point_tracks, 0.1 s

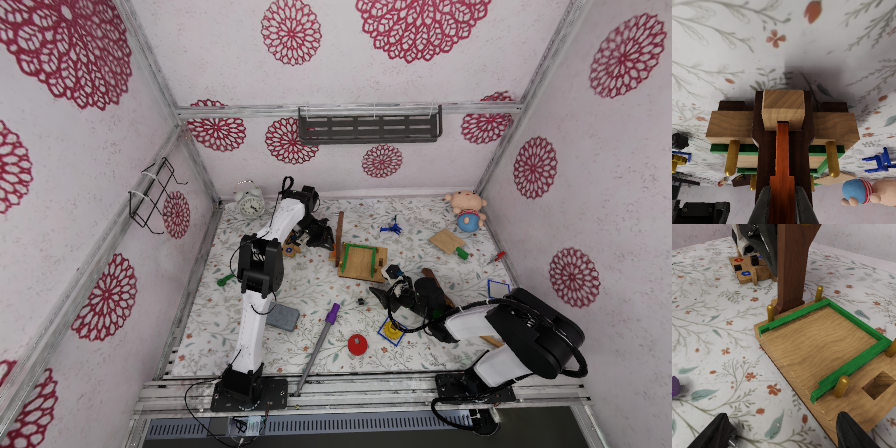R 137 187 880, -68 -27 69, 69 -56 46, 60. L -16 79 972, 57 60 56, 18 -76 63, 13. Camera 891, -1 -64 -77
0: (412.0, 300.3, 0.798)
1: (371.3, 291.5, 0.862)
2: (386.9, 274.8, 0.899)
10: (310.3, 225.9, 0.905)
11: (332.4, 242.6, 0.983)
12: (330.6, 250.3, 0.962)

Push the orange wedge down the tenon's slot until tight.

0: (412.0, 300.3, 0.798)
1: (371.3, 291.6, 0.862)
2: (387.0, 274.8, 0.899)
10: (309.6, 227.0, 0.909)
11: (331.2, 244.9, 0.983)
12: (330.2, 249.5, 0.971)
